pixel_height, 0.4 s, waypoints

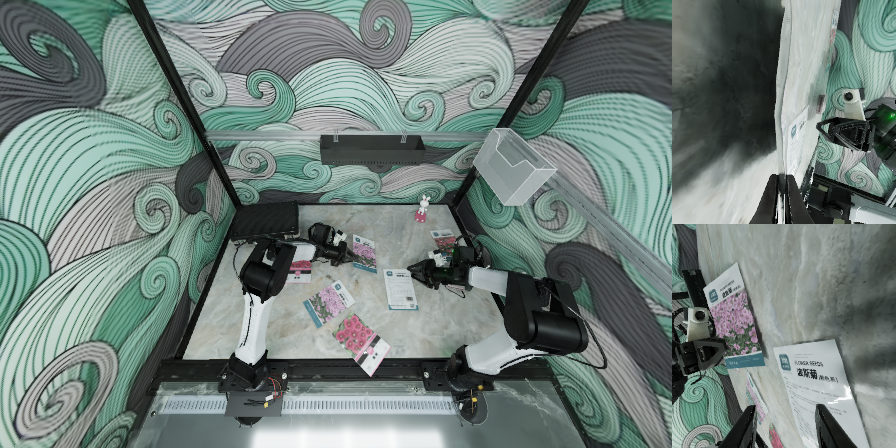R 297 740 378, -71 58 40, 49 81 -30, 38. L 78 749 446, 90 43 0, 43 -90 2, 4. Camera 795, 0 77 64, 100 0 0

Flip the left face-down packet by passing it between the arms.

R412272055500500500501 L355258045500500502534
